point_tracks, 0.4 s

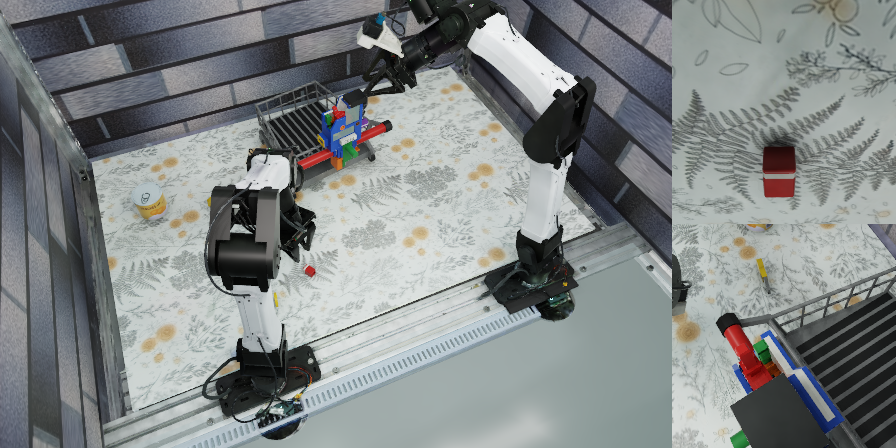R 68 -286 991, -78 39 48, 0 -78 63, 48. L -77 61 1054, 22 69 69, 61 -65 46, 34. Camera 955, 0 -59 -81
0: (420.4, 50.6, 0.933)
1: (370.1, 93.9, 0.969)
2: (368.5, 74.1, 1.012)
10: (284.5, 213.0, 0.972)
11: (308.5, 243.8, 1.067)
12: (292.5, 260.6, 1.042)

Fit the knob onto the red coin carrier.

0: (420.4, 50.6, 0.933)
1: (370.1, 93.9, 0.969)
2: (368.5, 74.2, 1.012)
10: (288.8, 219.4, 0.988)
11: (311.7, 248.0, 1.085)
12: (296.0, 265.3, 1.060)
